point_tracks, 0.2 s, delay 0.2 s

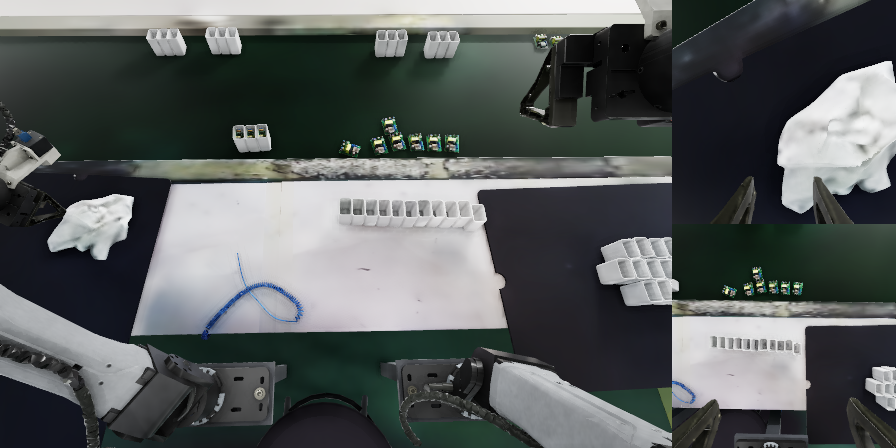R 235 -115 316, -5 -9 99, 100 -2 4, 93. L -520 -30 589, 8 15 99, 91 39 -13, 43. Camera 602, 1 -38 -93
0: (734.1, 51.2, 0.197)
1: (521.3, 105.8, 0.314)
2: (634.0, 104.8, 0.319)
10: (-30.6, 190.3, 0.470)
11: (62.1, 213.9, 0.585)
12: (34.6, 200.5, 0.593)

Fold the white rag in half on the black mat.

10: (-28.9, 192.5, 0.473)
11: (64.1, 215.9, 0.586)
12: (38.1, 203.2, 0.596)
